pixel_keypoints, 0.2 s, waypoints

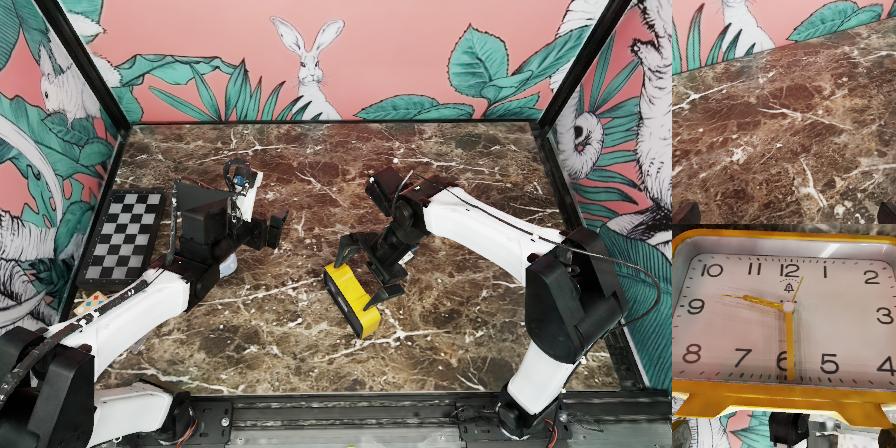R 33 112 769, -58 67 47, 53 74 -41, 96. L -145 -35 809, 37 -47 80, 91 36 -21, 95. Camera 836, 0 -52 -85

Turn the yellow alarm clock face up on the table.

R556528513501556513535628510 L392519500454490499401457501
